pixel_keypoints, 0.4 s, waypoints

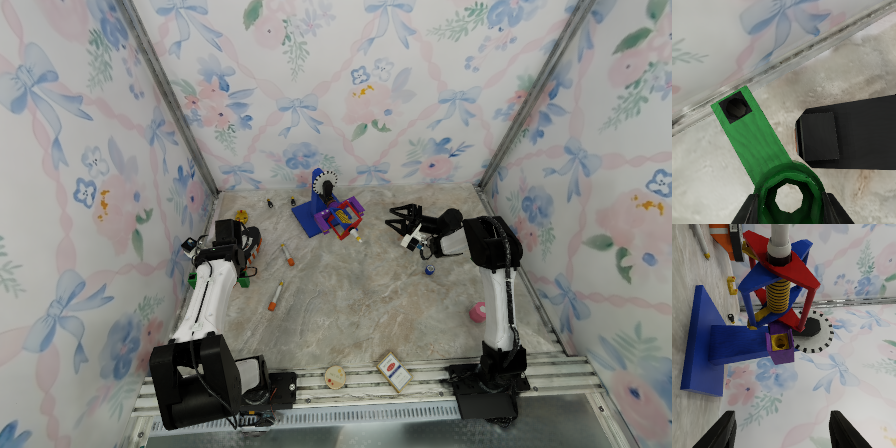R 187 -24 942, -98 -21 2, 12 -63 -77, 55. L -335 141 784, -54 29 79, 44 -71 55, 36. Camera 859, 1 -62 -78

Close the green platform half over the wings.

R590500500552501504558476496 L408506434399512434391515458
